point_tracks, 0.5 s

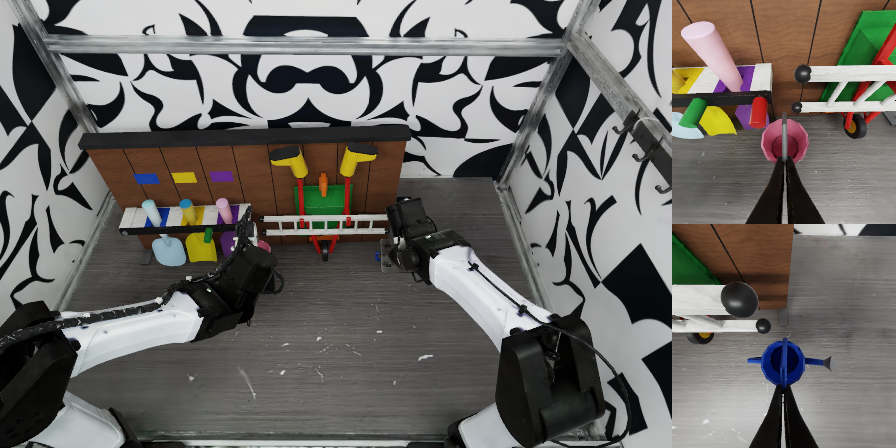R 136 69 874, -3 10 100, 100 -2 3, 4. L -173 77 865, -4 -34 94, 100 -1 3, 5. Camera 870, 2 -63 -78
0: (410.9, 255.1, 0.755)
1: (393.5, 256.3, 0.874)
2: (404.9, 256.1, 0.875)
10: (244.6, 287.9, 0.752)
11: (260.3, 260.2, 0.865)
12: (248.6, 260.4, 0.864)

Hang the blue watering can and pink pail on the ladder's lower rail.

0: (409.1, 247.2, 0.763)
1: (392.9, 249.0, 0.882)
2: (402.1, 248.8, 0.883)
10: (245.4, 279.9, 0.761)
11: (259.9, 253.2, 0.874)
12: (250.6, 253.3, 0.873)
